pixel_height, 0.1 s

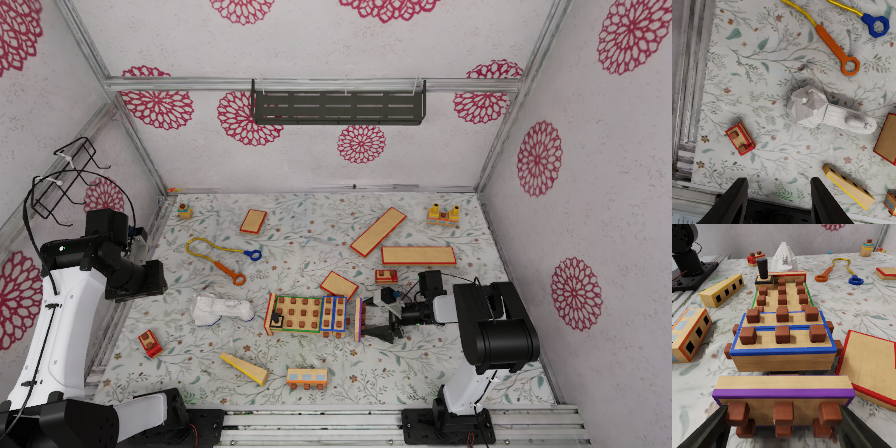R 70 835 372, -95 29 7, 8 3 100, 77. L -416 666 366, -6 95 29, 98 0 20, 45. Camera 890, -1 77 63, 100 1 0

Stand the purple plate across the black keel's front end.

R366316059504499504459 L153288223500500500501
